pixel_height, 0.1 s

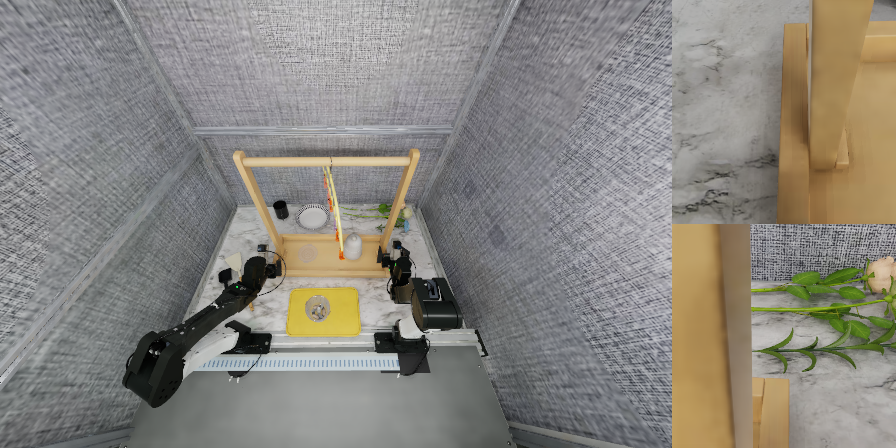R 248 779 493, 1 19 98, 100 -4 0, 92. L -304 775 425, -4 53 85, 100 6 1, 92. Camera 892, 0 77 63, 100 1 0

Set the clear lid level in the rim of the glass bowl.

L276259116486490498500
